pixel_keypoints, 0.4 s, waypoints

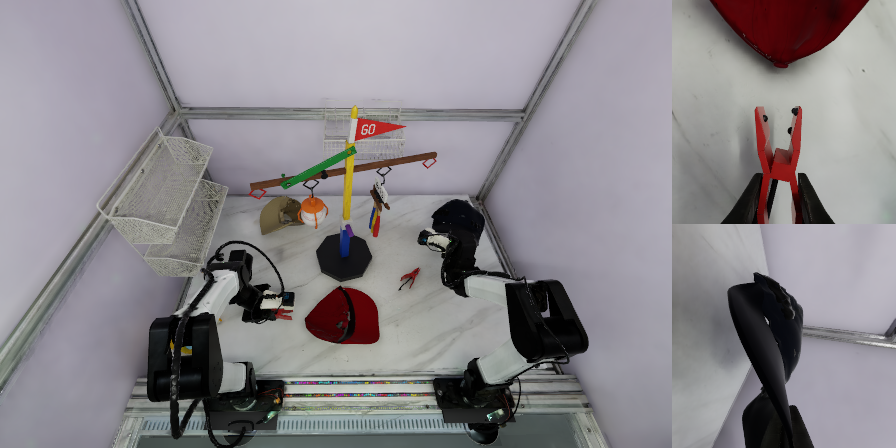R 400 31 935, 37 -49 79, 10 -82 -56, 4. L -188 266 845, 39 59 71, -4 78 -62, 26. Camera 885, 1 -64 -77

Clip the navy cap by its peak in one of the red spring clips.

R619547468617526479619520486 L427597465451628477450612470
